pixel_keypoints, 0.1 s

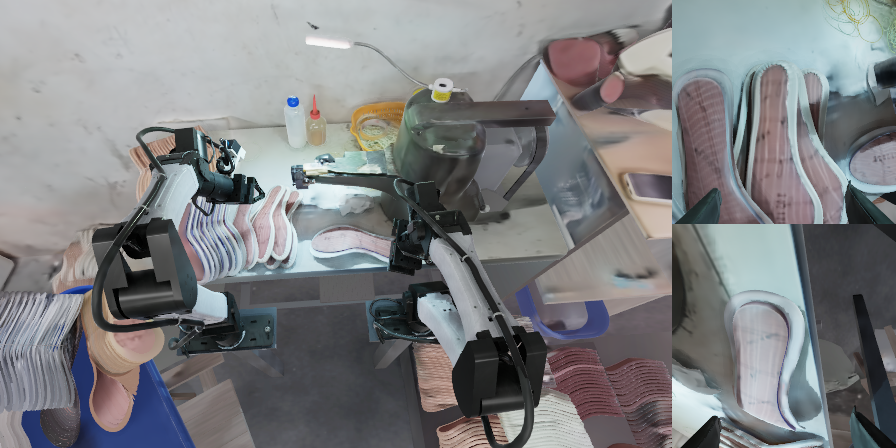R 140 64 825, -23 25 94, -16 94 -29, 75. L -217 -71 848, 41 9 91, 91 2 -41, 71. Camera 838, 0 -49 -87

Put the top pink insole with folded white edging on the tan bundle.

R581520487561504490555565490 L379444519427457520400461514
